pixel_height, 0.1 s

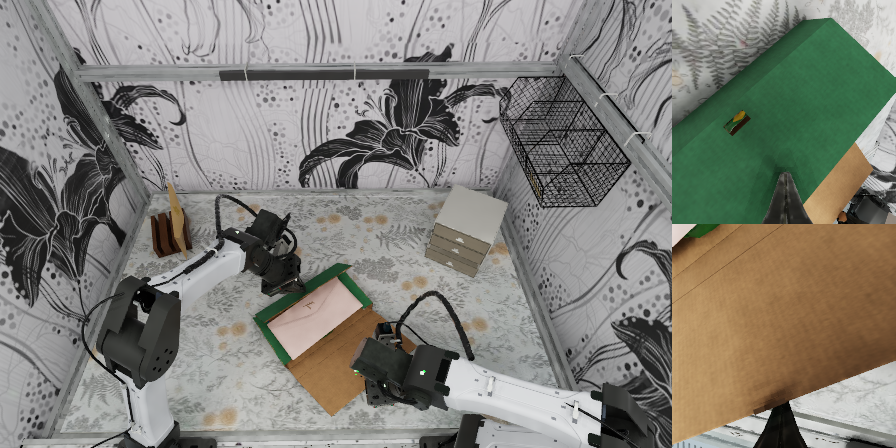R 89 819 234, -18 95 24, 98 15 14, 0. L -85 808 457, 57 82 2, 82 -57 10, 0. Camera 910, 0 78 63, 100 0 0

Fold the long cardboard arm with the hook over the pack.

R380386089500500500500 L307298081501498507500
